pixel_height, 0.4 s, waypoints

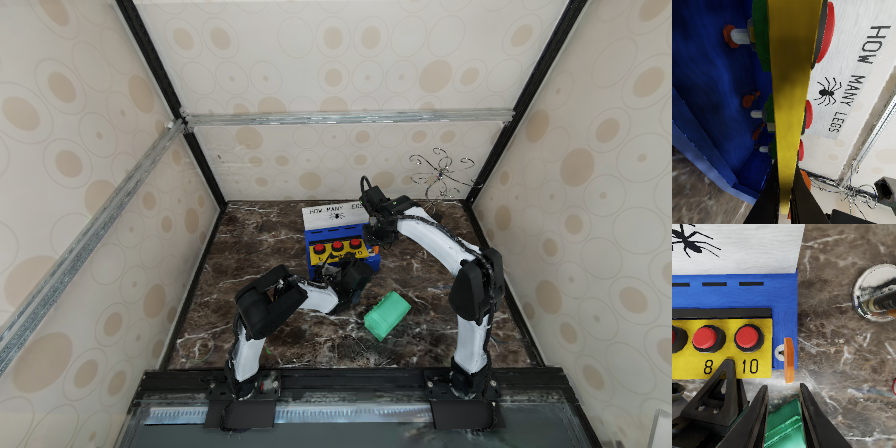R 124 702 525, -5 94 34, 99 0 15, 31. L 38 774 513, 1 30 95, -6 -95 30, 8. Camera 883, -1 76 65, 100 1 0

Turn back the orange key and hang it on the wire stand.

R375241181500500500499 L350258103501502501492
